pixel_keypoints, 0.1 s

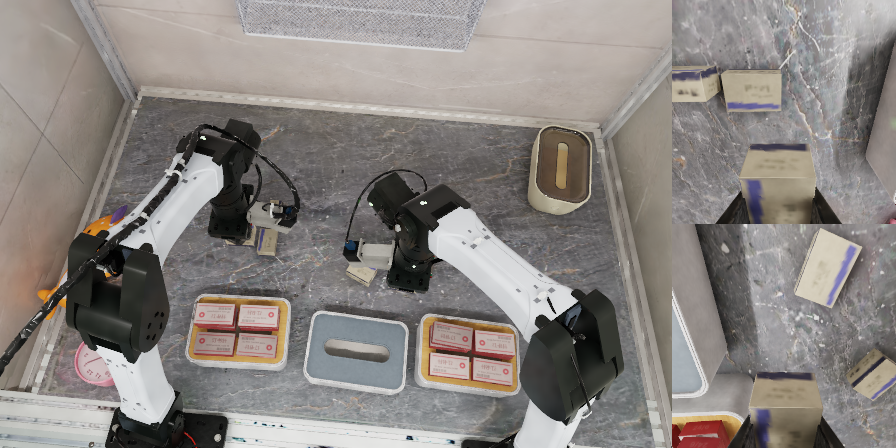R 124 97 856, -1 46 89, 22 -87 45, 35. L -182 15 895, -2 46 89, -5 89 -46, 36. Camera 917, 2 -45 -89

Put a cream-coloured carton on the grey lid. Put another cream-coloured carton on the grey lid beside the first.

R582539475570596483571564475 L403505446412565458415535450
